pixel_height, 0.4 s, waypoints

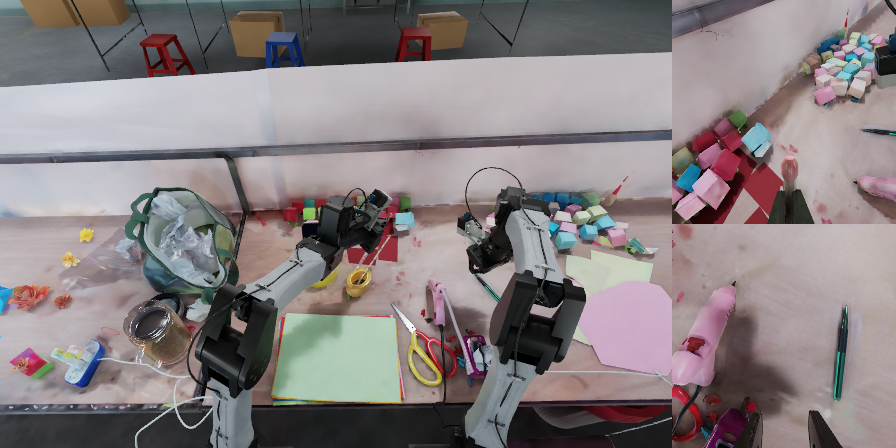R 350 715 484, -7 99 14, 90 1 43, 30. L 107 623 561, 73 33 60, 61 7 -79, 6. Camera 860, -2 74 67, 100 2 0

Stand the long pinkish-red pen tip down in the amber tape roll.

R478267145500500500501 L386227213495488496494
